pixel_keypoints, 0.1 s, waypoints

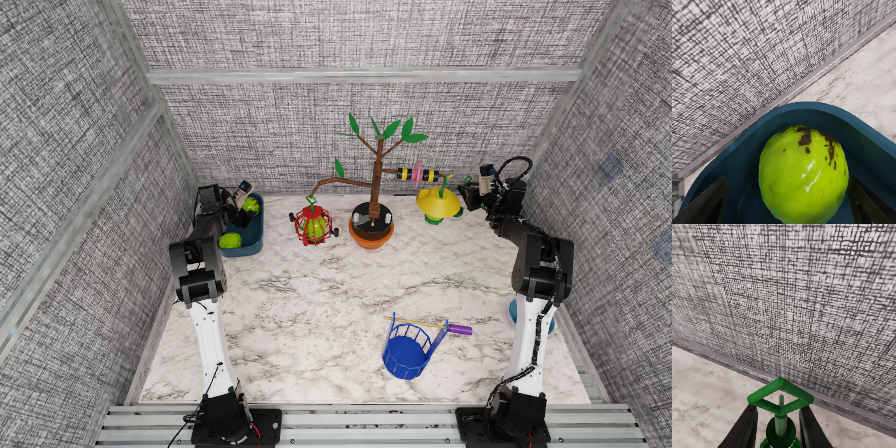R 434 -126 1087, -38 -54 75, 92 -32 23, 31. L -321 -63 1131, 24 -26 94, 81 59 -4, 85. Camera 887, -1 -64 -77

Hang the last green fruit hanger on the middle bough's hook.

R655471500621449501637441502 L393486514425490512399462514
